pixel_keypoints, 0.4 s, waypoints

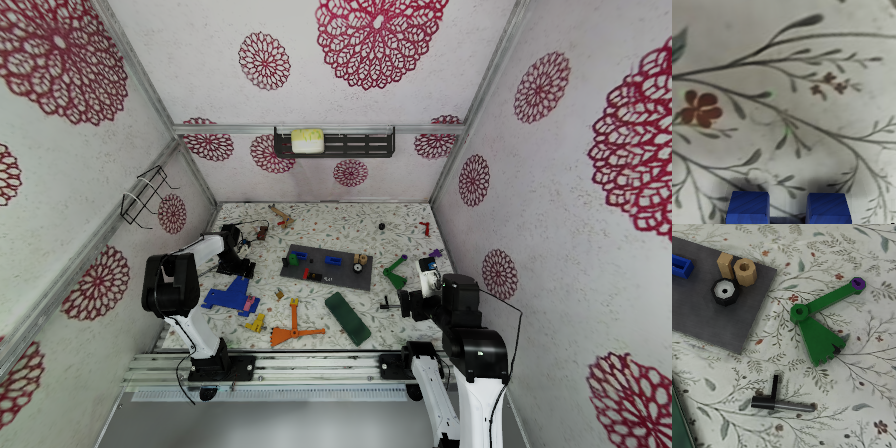R 219 183 631, -13 -10 99, 98 -14 11, 86. L -387 207 940, -1 64 77, 98 15 -11, 82. Camera 887, 0 -64 -77

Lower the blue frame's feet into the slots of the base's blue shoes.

R605632491561605492597594493 L398557513418581513397575512
